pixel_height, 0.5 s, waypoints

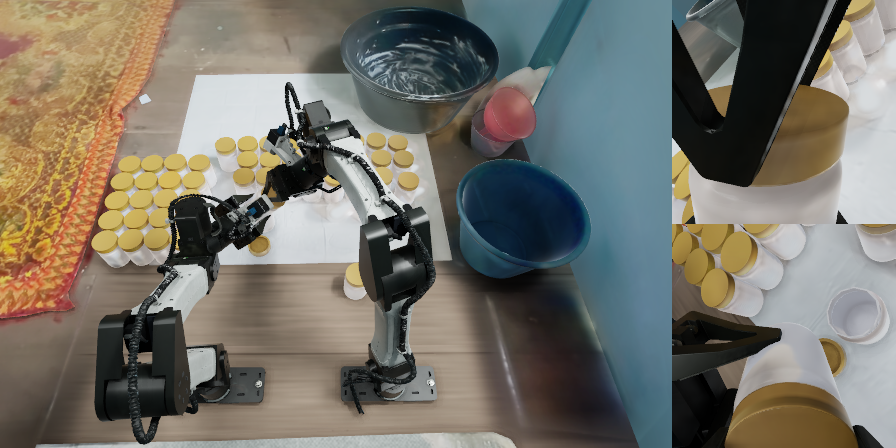R -113 683 529, -66 75 5, 61 49 62, 56. L -157 725 524, 53 30 79, 58 55 -59, 54. Camera 891, 2 83 55, 100 -3 0

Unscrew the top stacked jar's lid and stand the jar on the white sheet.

R280194217518476498459 L258208166500500500460
